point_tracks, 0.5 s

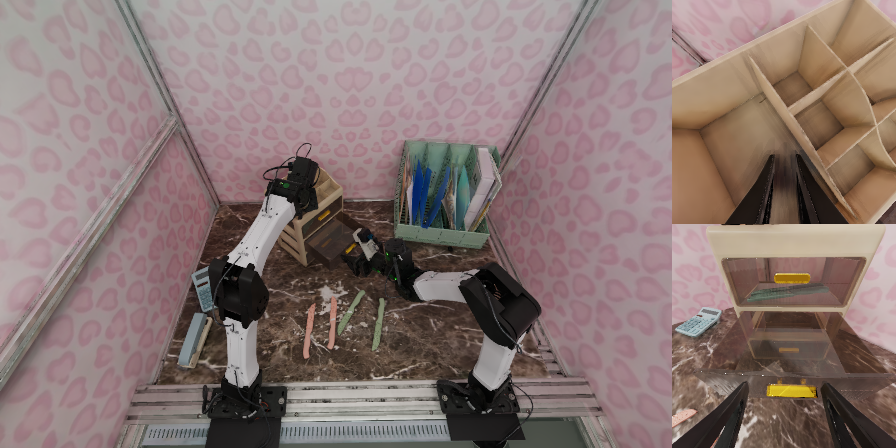R 52 84 901, -73 -30 62, 65 -58 49, 75. L -115 -66 891, -11 1 99, 98 -17 11, 23. Camera 884, -1 -64 -77
0: (383.1, 264.4, 0.826)
1: (342.6, 259.6, 0.877)
2: (361.1, 241.0, 0.924)
10: (299.0, 199.9, 0.771)
11: (306.7, 202.4, 0.893)
12: (293.2, 204.5, 0.888)

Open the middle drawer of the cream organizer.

0: (393.9, 271.3, 0.809)
1: (352.2, 265.2, 0.862)
2: (371.2, 246.4, 0.908)
10: (297.6, 194.5, 0.746)
11: (305.5, 197.5, 0.868)
12: (291.6, 199.4, 0.863)
